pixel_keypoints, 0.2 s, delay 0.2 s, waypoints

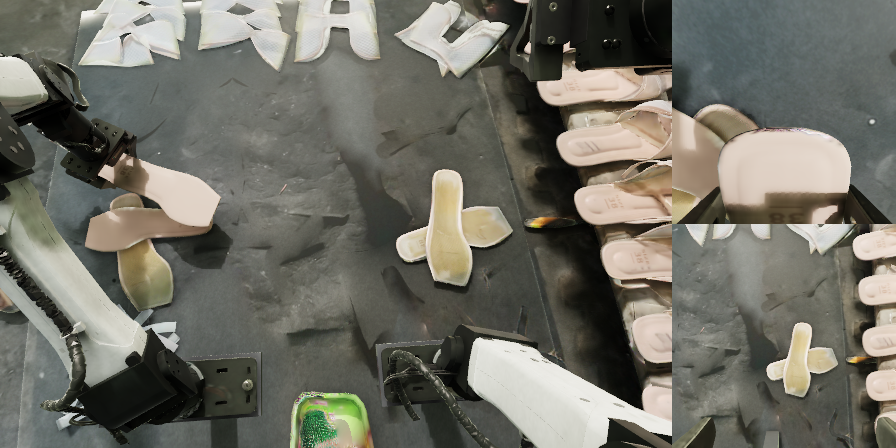R 203 -147 312, -3 -18 98, 100 -5 3, 94. L -419 -106 722, -2 29 96, 40 -87 28, 67. Camera 749, 3 -30 -95

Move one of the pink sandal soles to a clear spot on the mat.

L274341528304370520311415527
